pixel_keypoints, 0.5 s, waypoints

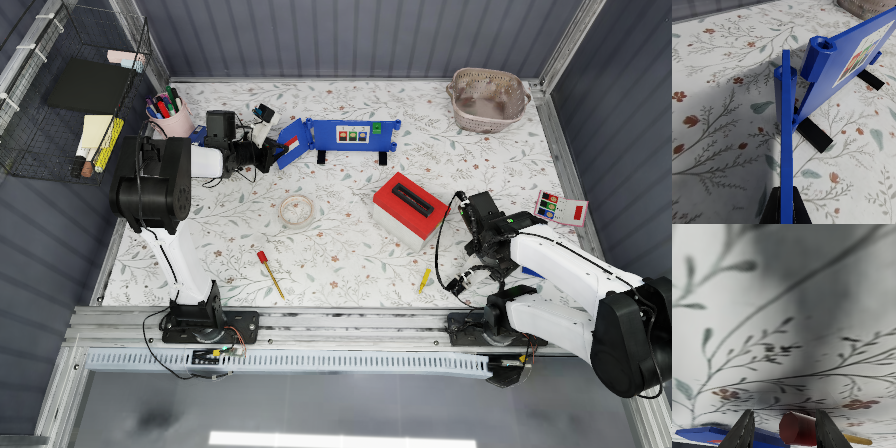R 354 86 883, 32 25 91, -60 -69 40, 36. L -134 -191 984, 70 -23 68, 67 55 -50, 4. Camera 840, -1 -47 -88

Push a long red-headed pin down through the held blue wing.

R656538504660565507645541502 L413403491453394499448389494
